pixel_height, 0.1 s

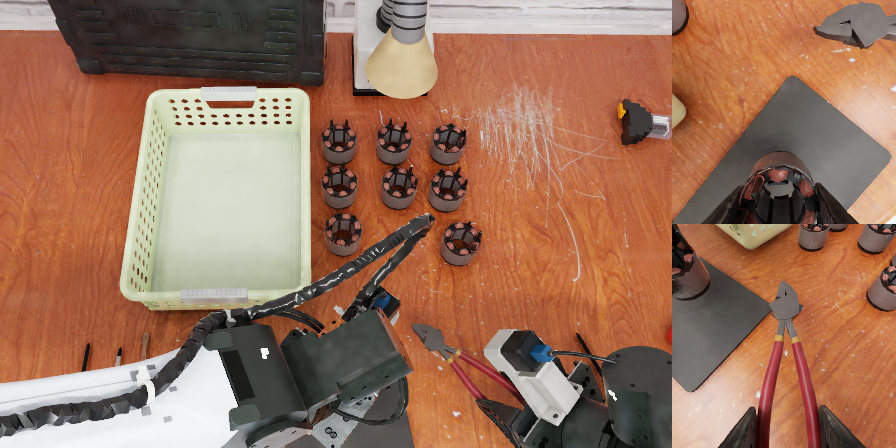R 182 667 160, -57 65 50, 67 1 74, 41. L 7 666 169, 22 93 30, 76 3 -64, 48. Camera 732, 1 88 48, 100 -2 0

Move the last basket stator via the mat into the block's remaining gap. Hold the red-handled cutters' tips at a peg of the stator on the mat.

R509376077503530502494 L343367119497515500494
